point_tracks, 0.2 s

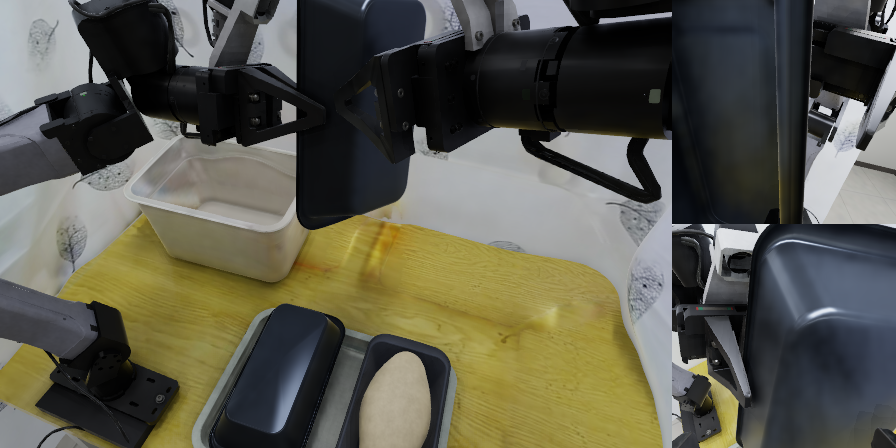R 43 -112 353, -64 -23 74, 75 -42 52, 91. L -20 -99 400, 90 22 -37, -42 37 -83, 7. Camera 692, 0 -71 -70
0: (537.8, 81.2, 0.265)
1: (338.9, 102.2, 0.325)
2: (435.0, 65.9, 0.382)
10: (207.0, 97.9, 0.444)
11: (306.5, 115.6, 0.389)
12: (320.5, 110.8, 0.411)

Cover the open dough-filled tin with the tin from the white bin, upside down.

0: (552.6, 70.2, 0.255)
1: (341.6, 84.2, 0.310)
2: (440.7, 47.0, 0.368)
10: (178.3, 81.8, 0.419)
11: (279.2, 83.5, 0.360)
12: (291.9, 77.3, 0.375)
